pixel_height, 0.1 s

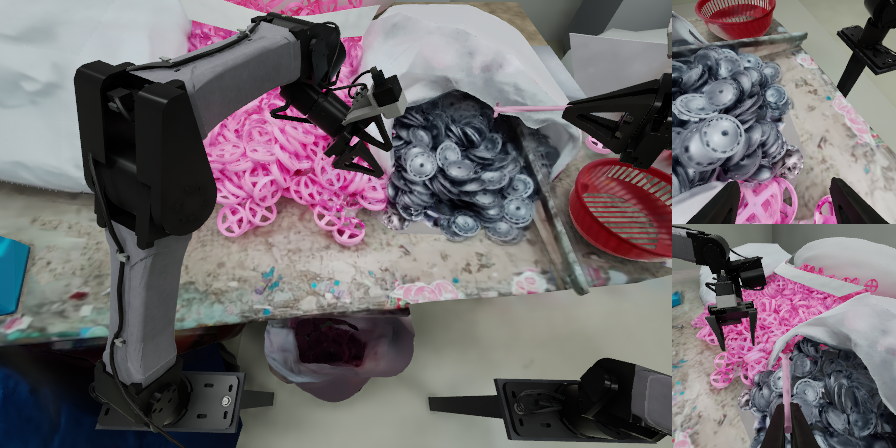R 312 238 319, -77 25 58, 60 -2 80, 5. L 78 360 359, 78 56 -28, -33 -1 -94, 65. Camera 522, 0 85 53, 100 0 0

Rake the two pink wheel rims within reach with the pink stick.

R513136242496482501495 L381157163500500500501
